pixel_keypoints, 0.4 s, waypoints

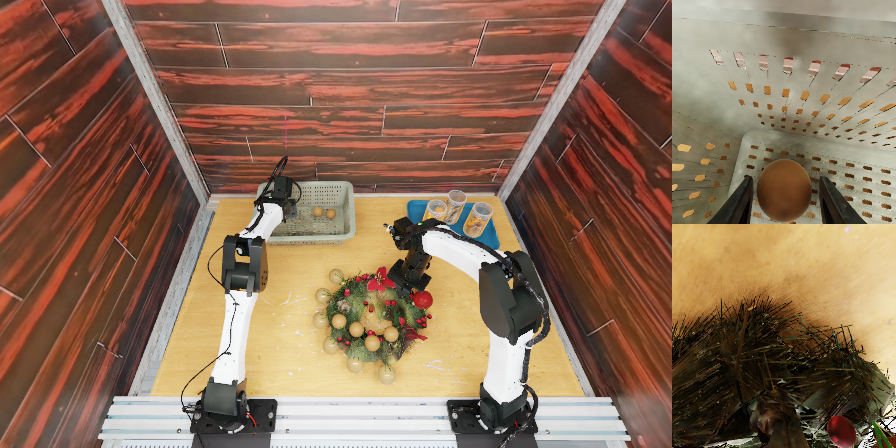R 189 202 902, -14 76 64, 79 47 -39, 0. L -200 -49 1158, -16 0 99, 98 -13 15, 48. Camera 892, -1 -64 -77

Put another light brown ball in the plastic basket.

R575570528561606528569615524 L446475480454476481438479483
